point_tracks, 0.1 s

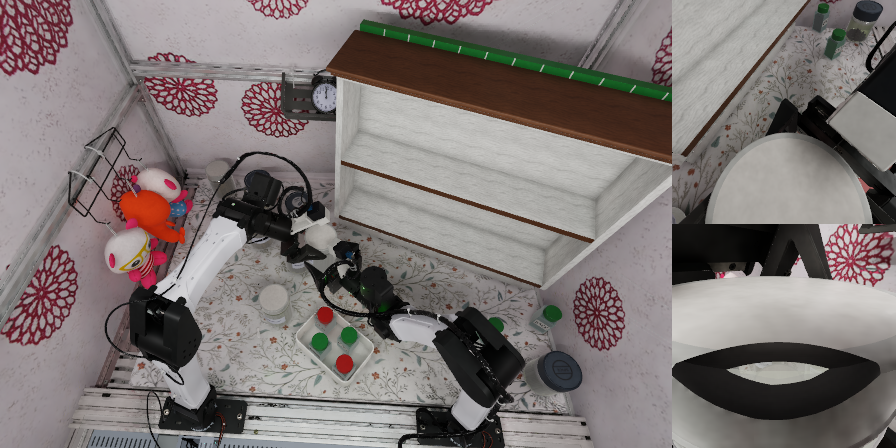R -34 76 906, -70 -56 45, 71 -57 40, 93. L -38 42 861, 81 30 50, 4 82 -57, 80. Camera 982, 1 -57 -82
0: (357.1, 283.7, 0.852)
1: (306.0, 267.7, 0.883)
2: (338.6, 240.6, 0.929)
10: (275.7, 226.5, 0.801)
11: (320.6, 259.7, 0.832)
12: (320.0, 224.4, 0.889)

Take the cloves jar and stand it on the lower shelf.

0: (356.8, 284.1, 0.852)
1: (310.0, 264.4, 0.889)
2: (335.0, 243.8, 0.923)
10: (275.6, 226.3, 0.801)
11: (320.4, 256.8, 0.837)
12: (319.9, 226.5, 0.886)
